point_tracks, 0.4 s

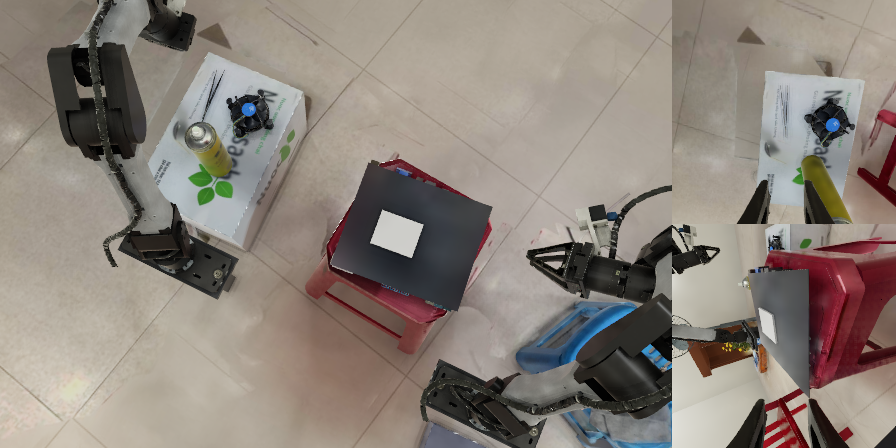R 335 59 991, -82 -21 54, 43 40 81, 32. L -300 -360 1146, 9 -5 99, 95 31 -8, 26. Camera 1552, 0 -20 -98
0: (612.4, 277.4, 0.927)
1: (533.5, 253.7, 0.970)
2: (538.3, 264.4, 1.012)
10: (156.9, 19.9, 1.026)
11: (192.5, 41.6, 1.144)
12: (170.5, 34.9, 1.147)

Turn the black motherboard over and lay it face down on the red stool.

0: (612.9, 274.1, 0.933)
1: (535.1, 248.0, 0.974)
2: (539.5, 258.4, 1.018)
10: (157.0, 19.9, 1.026)
11: (192.4, 41.5, 1.144)
12: (170.5, 34.9, 1.147)
